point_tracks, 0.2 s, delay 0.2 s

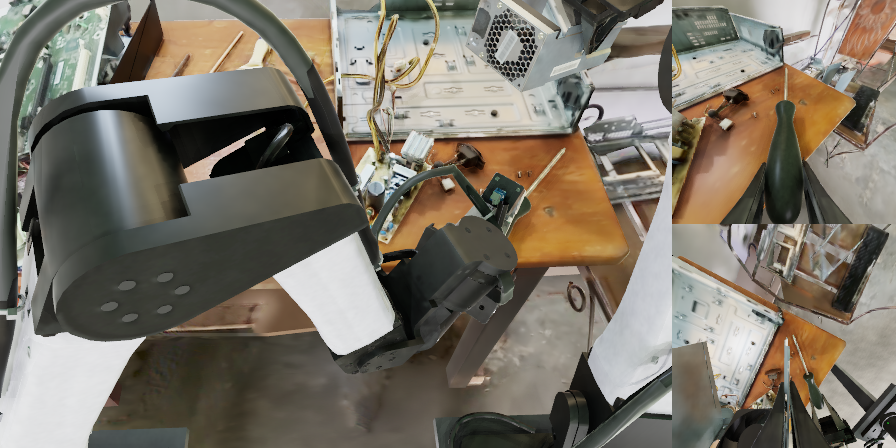R 279 -201 585, 20 48 86, 48 72 -51, 3. L 171 25 615, 56 -32 77, 78 51 -36, 33. Camera 542, 2 -57 -82
0: (618.3, -61.5, 0.482)
1: (582.6, 35.4, 0.590)
2: (597.8, 46.8, 0.579)
10: (441.9, 288.1, 0.523)
11: (504.7, 257.7, 0.605)
12: (464.6, 233.6, 0.624)

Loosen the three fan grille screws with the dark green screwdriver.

0: (618.4, -61.4, 0.482)
1: (583.6, 36.1, 0.590)
2: (596.8, 46.0, 0.580)
10: (442.5, 286.1, 0.531)
11: (487.3, 246.2, 0.622)
12: (472.1, 237.5, 0.628)
